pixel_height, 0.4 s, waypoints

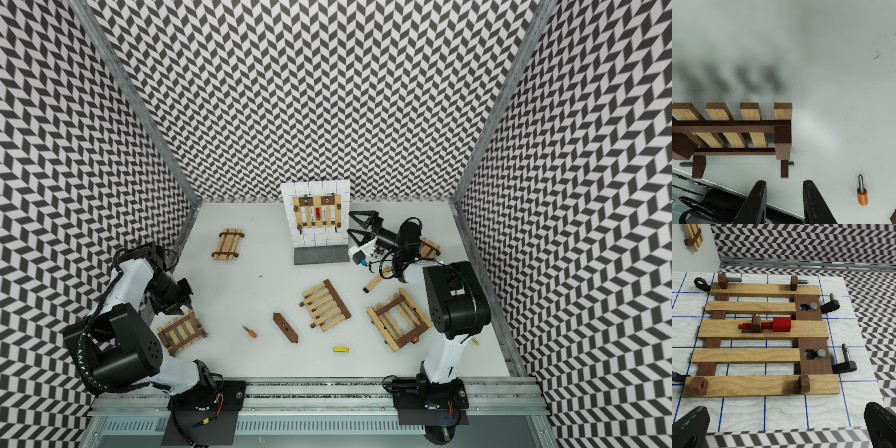R 41 658 541, -87 -8 48, 4 -99 -9, 92. L -462 792 323, 6 100 -7, 78 0 62, 21. Camera 887, -1 77 63, 100 1 0

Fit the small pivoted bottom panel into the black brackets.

R351223230501501500500 L185310096498501499499
